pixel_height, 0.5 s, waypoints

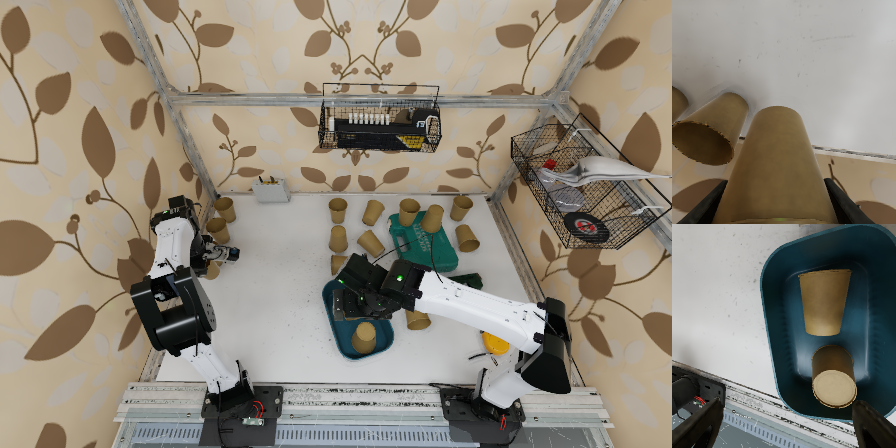R 41 706 296, -30 93 20, 95 28 12, 93. L -399 747 453, -19 98 11, 6 13 -99, 67. Camera 883, 0 78 63, 100 0 0

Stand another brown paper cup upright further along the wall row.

R370328140509486469501 L194268117486497509489
